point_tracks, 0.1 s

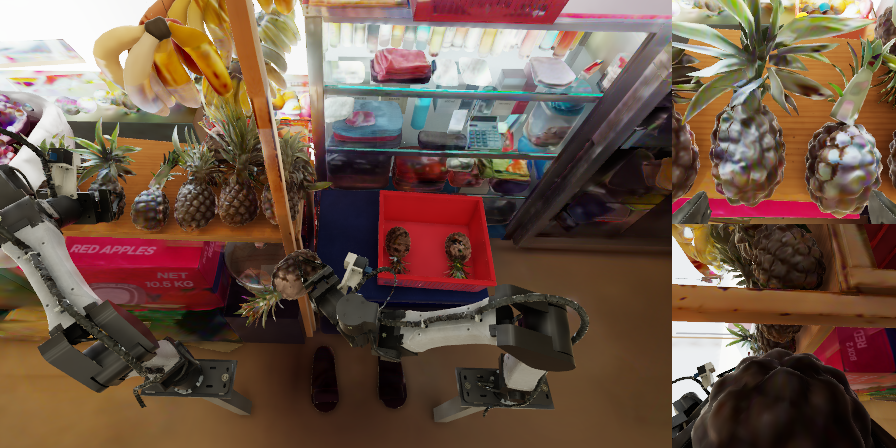R -68 100 783, -63 -60 49, 11 56 82, 80. L -517 -57 781, 0 -32 95, 100 0 0, 92. Camera 1555, 0 -55 -84
0: (340.0, 310.1, 0.724)
1: (300.0, 259.2, 0.742)
2: (308.3, 280.5, 0.824)
10: (54.9, 213.9, 0.668)
11: (121.9, 197.4, 0.781)
12: (70.0, 197.3, 0.781)

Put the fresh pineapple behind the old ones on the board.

0: (338.7, 309.7, 0.717)
1: (300.3, 261.8, 0.744)
2: (303.3, 274.5, 0.794)
10: (60.5, 217.0, 0.646)
11: (130.5, 200.6, 0.758)
12: (77.5, 199.2, 0.761)
